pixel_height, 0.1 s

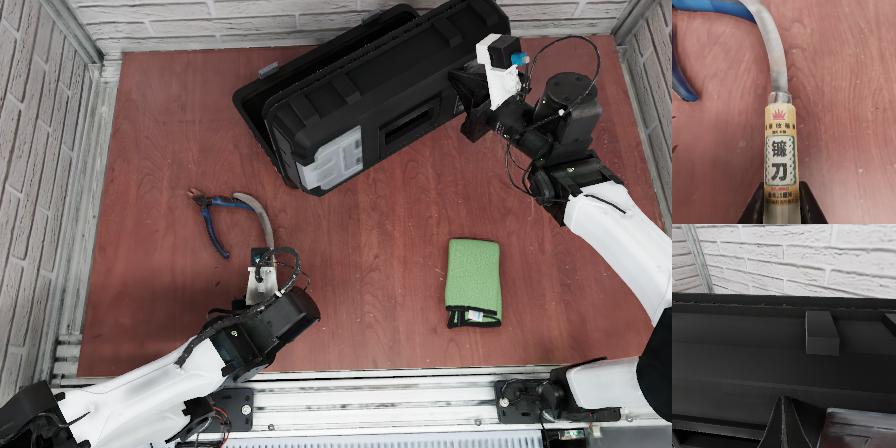R 169 632 455, -63 19 75, 77 2 64, 0. L -131 871 178, -4 80 60, 100 2 4, 23. Camera 915, -2 94 33, 100 2 0

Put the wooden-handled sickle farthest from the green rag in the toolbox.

R455079283 L270292049502499498477
